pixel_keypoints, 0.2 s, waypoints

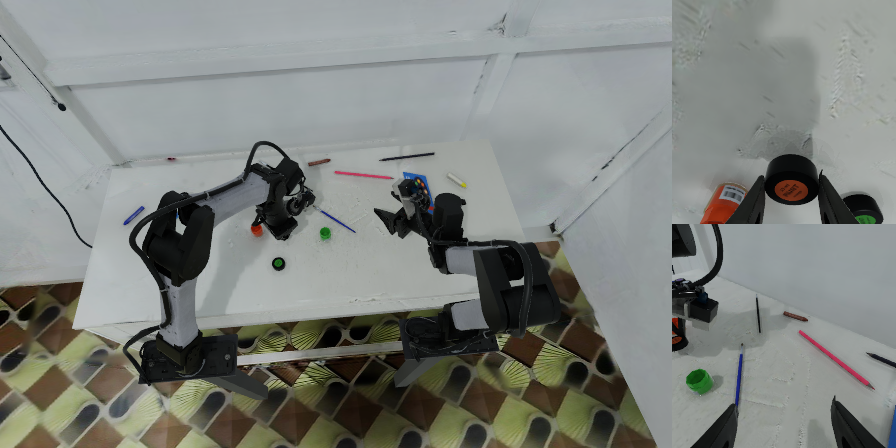R 129 -52 979, -68 -46 58, 71 -63 33, 63. L -150 22 1048, 2 47 88, 64 67 -37, 34. Camera 959, -2 -48 -88

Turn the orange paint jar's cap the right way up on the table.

R589502499539485498562453500 L439484505448521509444514497
